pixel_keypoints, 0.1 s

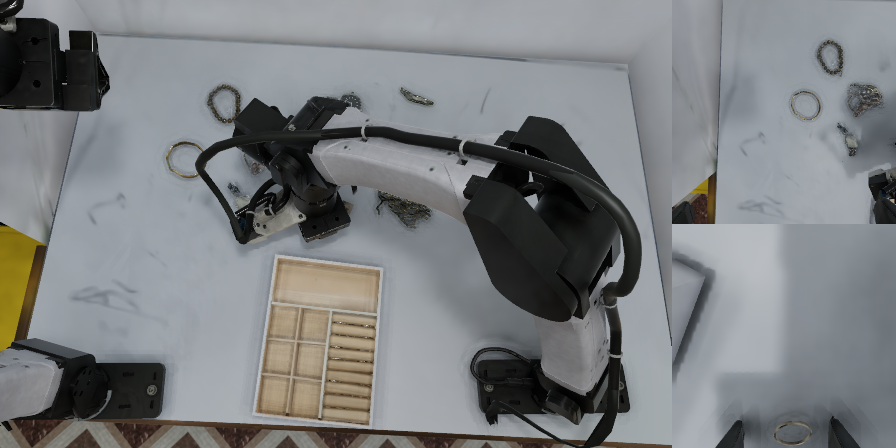R -29 -5 728, -3 33 95, -39 -87 29, 42. L -267 -133 454, -3 -13 99, 100 1 3, 92. Camera 702, 3 -32 -95

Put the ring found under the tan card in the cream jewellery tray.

R483448505488508511481484498 L129246500
